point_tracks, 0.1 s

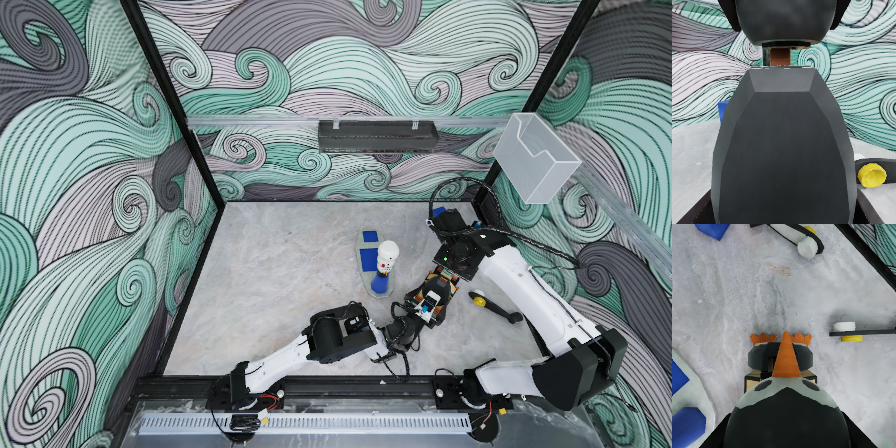R 338 114 774, 31 26 91, 77 49 -40, 58. L 303 217 838, 64 -66 39, 76 49 -42, 78. Camera 869, 0 -66 -75
0: (459.4, 257.7, 0.664)
1: (442.3, 256.8, 0.789)
2: (468.3, 271.7, 0.758)
10: (413.8, 326.0, 0.791)
11: (449.4, 304.4, 0.818)
12: (420.2, 285.2, 0.859)

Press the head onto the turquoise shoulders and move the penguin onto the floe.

0: (455.3, 258.6, 0.666)
1: (445.5, 262.2, 0.782)
2: (457.4, 269.1, 0.768)
10: (413.8, 326.0, 0.791)
11: (442.9, 300.2, 0.827)
12: (426.1, 289.1, 0.850)
